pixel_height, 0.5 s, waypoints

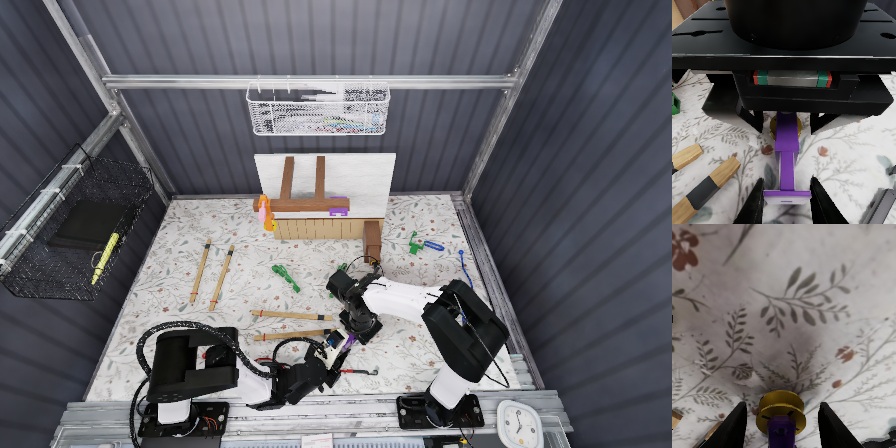R 63 869 329, 1 100 2, 70 1 -71, 48. L 16 859 283, 64 42 64, 71 0 -70, 29. Camera 891, 0 77 64, 100 0 0

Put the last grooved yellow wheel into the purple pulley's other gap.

R359331031499500500501 L342348032499500499499
